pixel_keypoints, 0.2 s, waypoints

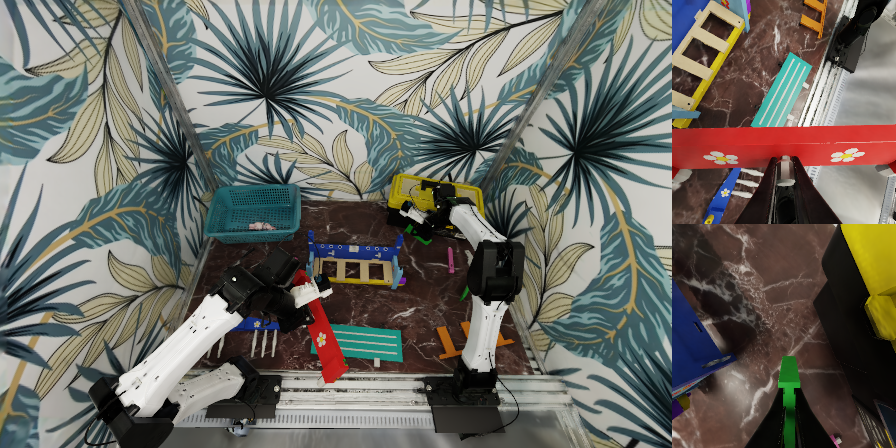R 291 31 1002, -34 33 88, 60 -64 48, 8. L -68 234 672, 51 53 68, 38 57 -73, 17. Camera 893, 2 -63 -78

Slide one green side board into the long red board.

R602483439577499450578495444 L442615500474644509472634491
